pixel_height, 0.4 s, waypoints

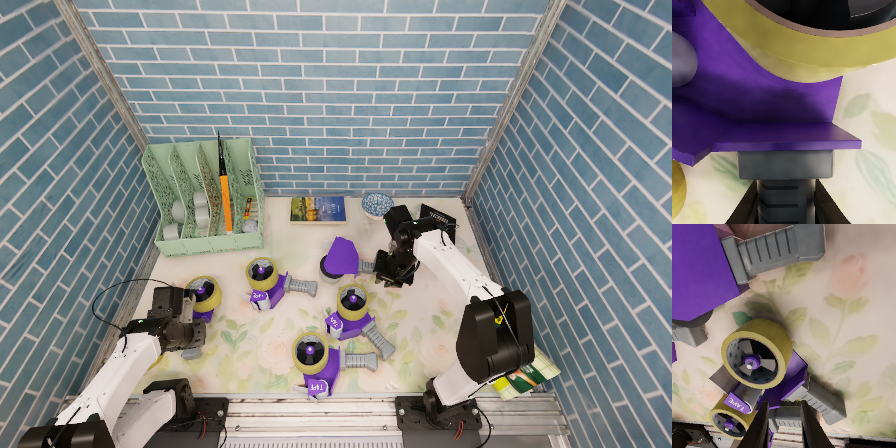R 133 740 412, -25 97 5, 93 25 -26, 23. L -375 847 302, -5 95 31, 98 0 18, 32. Camera 880, 1 77 64, 100 -1 0

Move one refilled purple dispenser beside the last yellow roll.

R383279147496512502542 L197340015498500500468
